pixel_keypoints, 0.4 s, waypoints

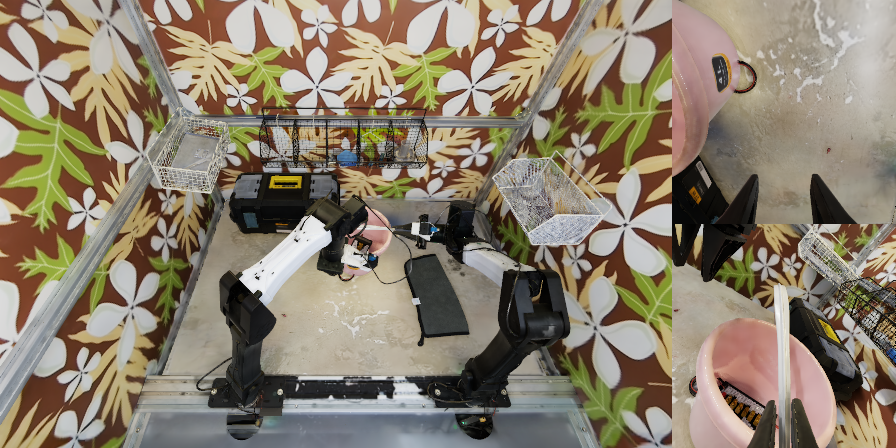R 183 18 834, -97 -8 22, 10 -99 8, 8. L -8 121 772, 0 56 83, -20 81 -55, 36. Camera 894, 0 -63 -78

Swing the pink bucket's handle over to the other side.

R600539498558534515560521501 L467538436475582452475547453
